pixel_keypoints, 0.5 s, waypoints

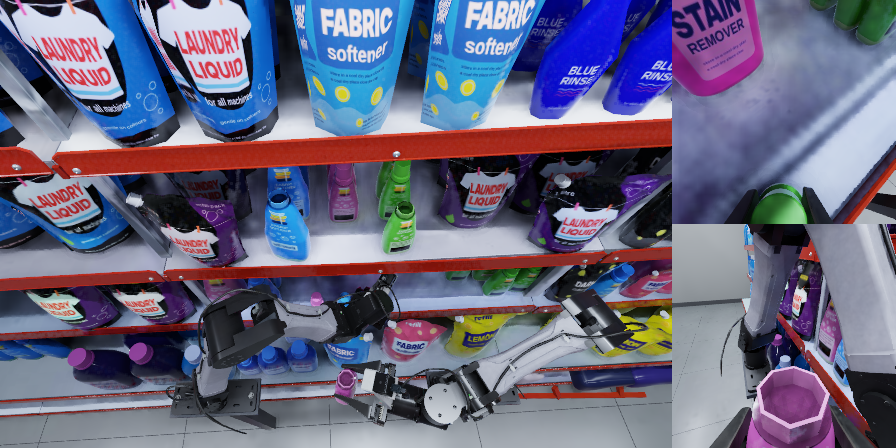R 16 300 690, -95 -19 23, 28 -83 49, 50. L 124 199 984, 48 -16 86, 79 51 -34, 30. Camera 969, -3 -54 -84

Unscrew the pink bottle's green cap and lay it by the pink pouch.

R571763500506746515510723485 L526633515548612518543605508
